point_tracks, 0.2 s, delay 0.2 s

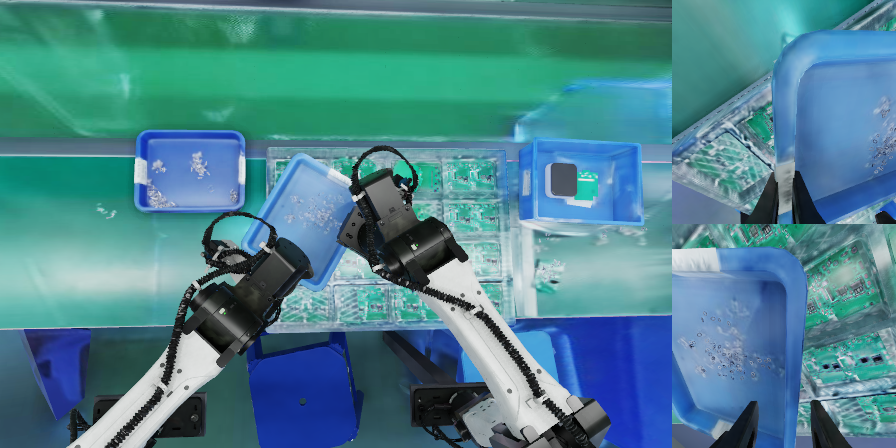R 30 20 694, -34 -2 94, 81 51 30, 37. L -102 84 695, 11 -15 98, 49 -85 -18, 10. Camera 816, 7 -10 -99
0: (382.8, 238.4, 0.581)
1: (340.2, 226.9, 0.685)
2: (364.9, 242.4, 0.702)
10: (259.7, 291.1, 0.577)
11: (283.7, 263.3, 0.692)
12: (276.2, 276.8, 0.698)

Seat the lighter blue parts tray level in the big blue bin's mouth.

0: (381.3, 240.0, 0.598)
1: (339.7, 227.9, 0.702)
2: (363.4, 242.8, 0.720)
10: (259.8, 291.0, 0.577)
11: (282.6, 265.4, 0.693)
12: (277.5, 274.6, 0.697)
